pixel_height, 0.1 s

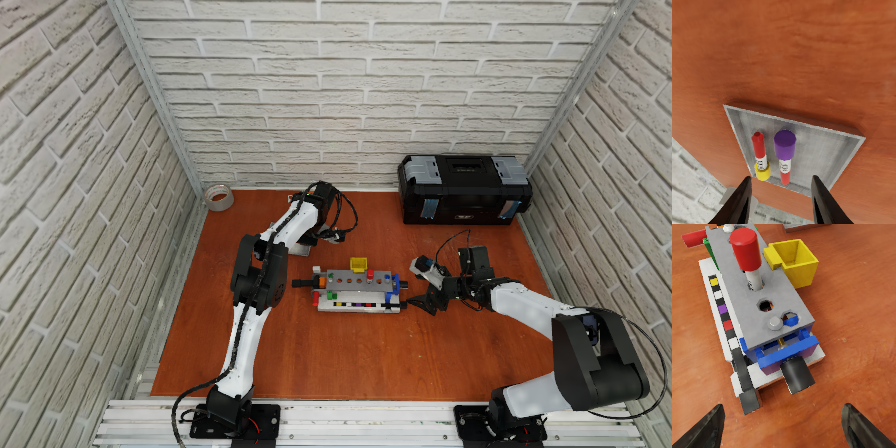R 224 814 425, -70 64 32, 43 1 91, 80. L -96 835 622, -26 90 34, -15 31 -94, 41. Camera 895, 1 78 62, 100 -1 0

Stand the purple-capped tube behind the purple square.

R415288081500500500501 L303238042499500501499
